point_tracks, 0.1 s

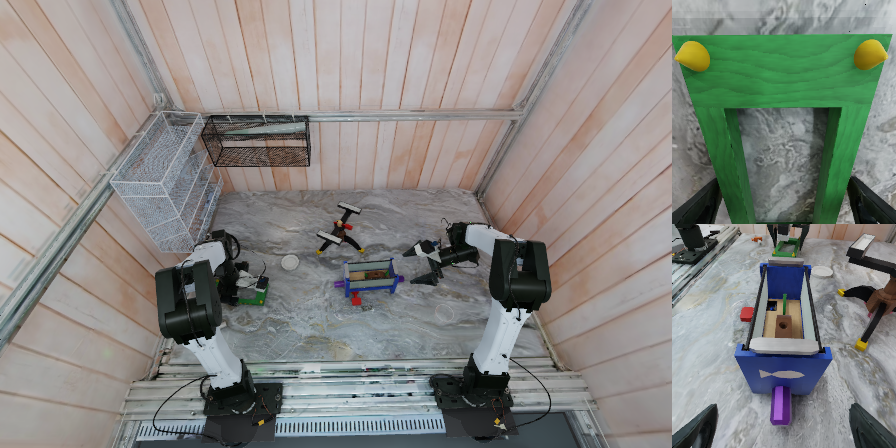R 235 139 896, -90 33 29, -10 -80 59, 91. L -324 222 934, 0 64 77, -8 77 -63, 90. Camera 880, 0 -63 -78
0: (448.2, 256.4, 0.860)
1: (414.6, 283.7, 0.863)
2: (405.6, 252.5, 0.929)
10: (227.5, 272.7, 0.841)
11: (233.2, 306.7, 0.899)
12: (243.0, 276.2, 0.968)

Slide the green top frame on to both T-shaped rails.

0: (448.2, 258.3, 0.866)
1: (414.5, 284.9, 0.863)
2: (405.8, 254.2, 0.934)
10: (227.5, 272.7, 0.841)
11: (233.4, 306.3, 0.900)
12: (242.9, 276.5, 0.968)
